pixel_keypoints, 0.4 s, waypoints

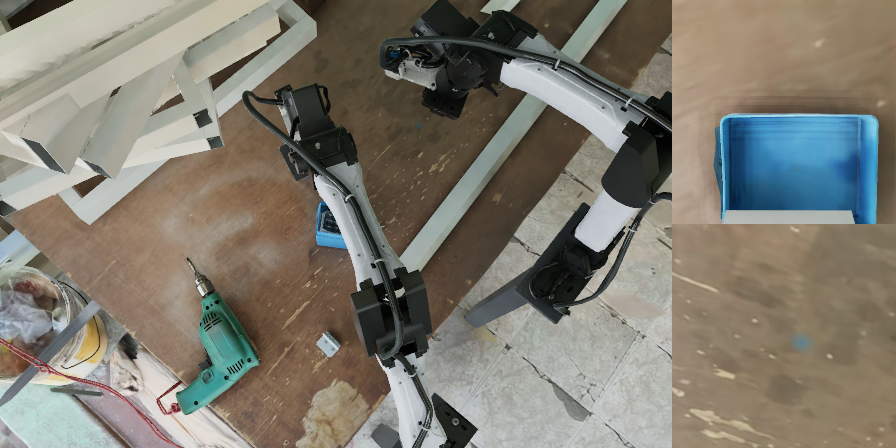R 167 -212 1066, -18 11 98, 37 -91 17, 9. L -49 -131 1108, -14 -13 98, 88 -48 6, 33. Camera 1135, 0 -27 -96

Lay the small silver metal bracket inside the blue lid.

R622281500594325500598308499 L481392549486384544464401544
